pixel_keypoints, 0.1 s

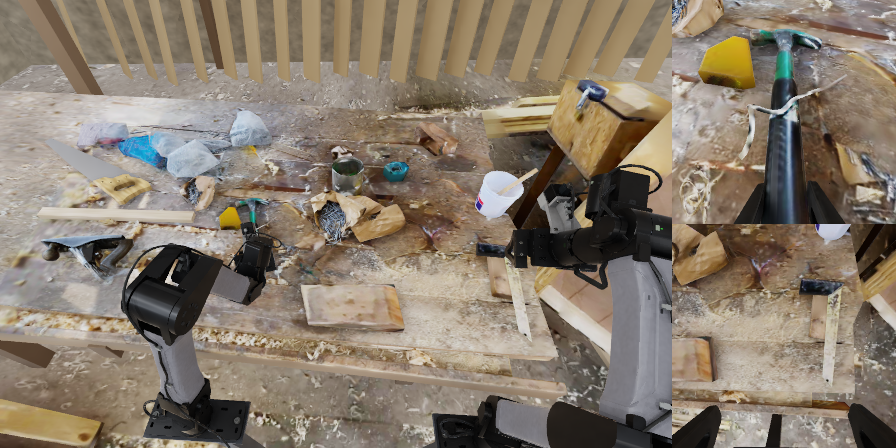R 383 55 641, -1 16 99, 100 6 0, 92. L -234 79 971, -20 -31 93, 97 -20 14, 30. Camera 852, 2 -62 -78

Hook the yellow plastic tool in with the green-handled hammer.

R741534500 L419575507423551506417553510
